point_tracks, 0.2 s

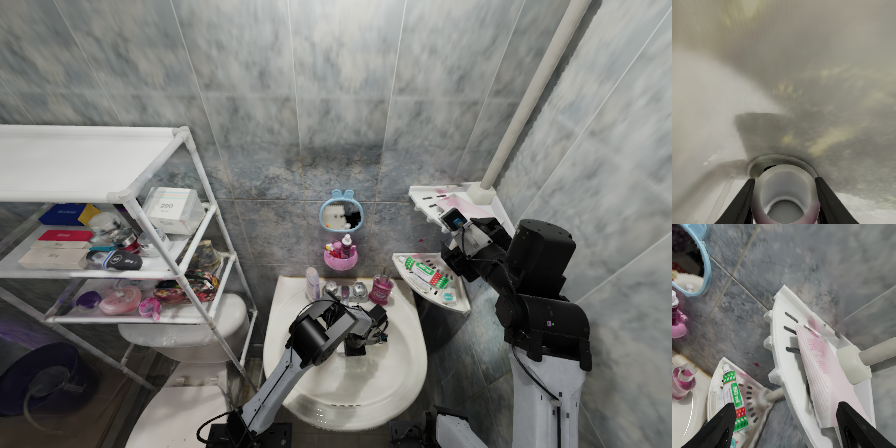R 259 21 555, -10 -43 90, 73 -64 -22, 72. L 48 441 957, -16 60 78, 9 80 -60, 42. Camera 867, 2 -71 -71
0: (496.5, 266.7, 0.447)
1: (441.6, 247.7, 0.565)
2: (478.5, 219.9, 0.544)
10: (356.8, 336.8, 0.864)
11: (350.5, 355.0, 0.939)
12: (348.3, 336.8, 0.976)

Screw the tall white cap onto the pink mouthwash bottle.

0: (492.0, 270.1, 0.442)
1: (432.0, 243.8, 0.550)
2: (470.8, 215.8, 0.530)
10: (356.3, 336.7, 0.844)
11: (349.7, 348.9, 0.932)
12: (348.9, 342.8, 0.944)
